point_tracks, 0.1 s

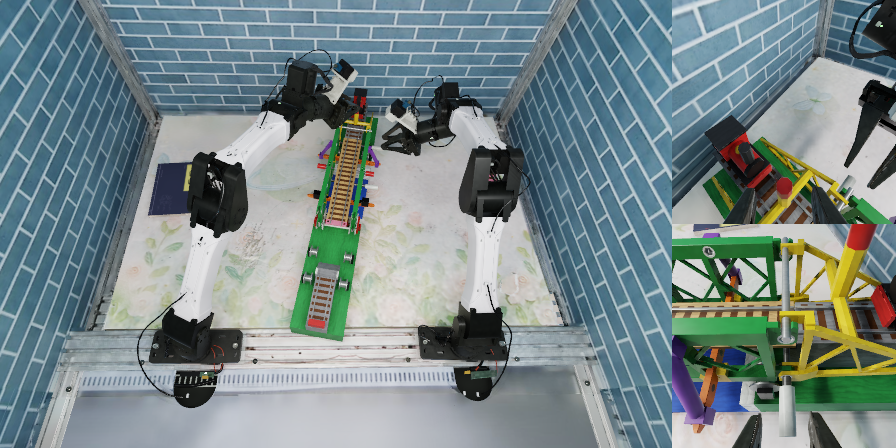R 139 -226 1008, -86 12 50, 17 -85 50, 30. L 39 -310 951, 74 -26 62, 57 72 -39, 36. Camera 890, 2 -49 -87
0: (429.3, 131.1, 0.948)
1: (385.6, 148.8, 0.995)
2: (387.4, 135.5, 1.021)
10: (315.2, 107.6, 0.877)
11: (357.4, 111.4, 0.940)
12: (344.6, 98.5, 0.962)

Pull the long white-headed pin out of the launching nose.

0: (425.9, 133.0, 0.961)
1: (382.9, 150.4, 1.009)
2: (384.7, 136.9, 1.034)
10: (315.2, 107.8, 0.877)
11: (357.3, 111.5, 0.940)
12: (344.6, 98.7, 0.962)
